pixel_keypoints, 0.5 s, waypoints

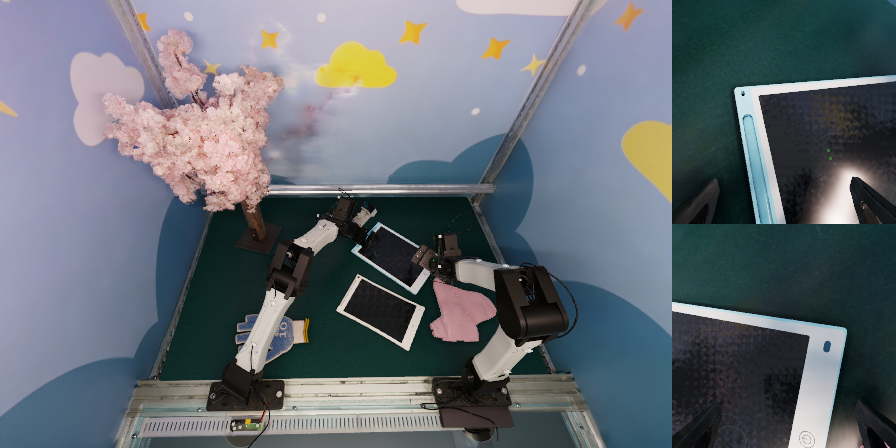R 330 140 1002, -1 8 100, 83 55 -3, 95. L 127 42 1086, 69 22 69, 56 44 -70, 95. Camera 900, 1 -63 -77

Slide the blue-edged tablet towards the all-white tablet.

R601564516575546514601572514 L515514507545534507526512506
